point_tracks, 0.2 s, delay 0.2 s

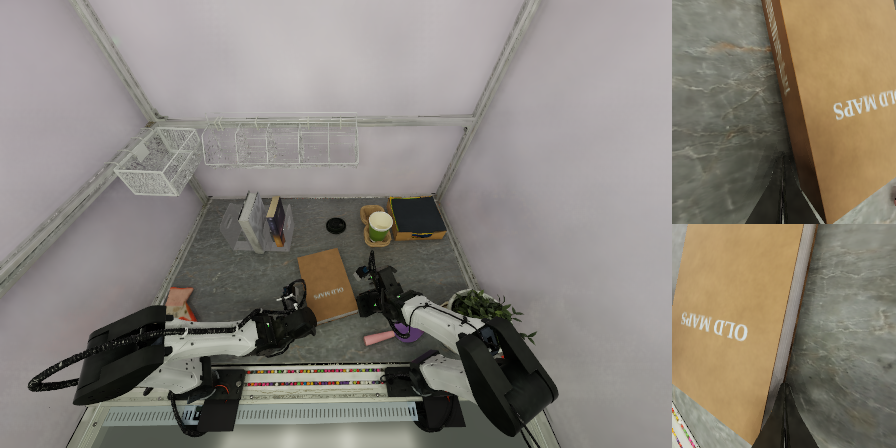R 75 270 773, -50 29 82, 83 -13 55, 0. L -108 309 748, 23 10 97, 95 -25 -20, 0. Camera 793, -1 -63 -78
0: (380.7, 301.7, 0.675)
1: (355.5, 303.1, 0.767)
2: (360.0, 301.2, 0.778)
10: (288.3, 329.3, 0.632)
11: (306.6, 316.0, 0.746)
12: (301.1, 317.0, 0.750)

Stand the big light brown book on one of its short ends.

0: (376.3, 302.3, 0.673)
1: (350.5, 302.4, 0.765)
2: (355.0, 300.5, 0.776)
10: (296.0, 325.8, 0.626)
11: (315.8, 311.6, 0.737)
12: (310.4, 312.6, 0.743)
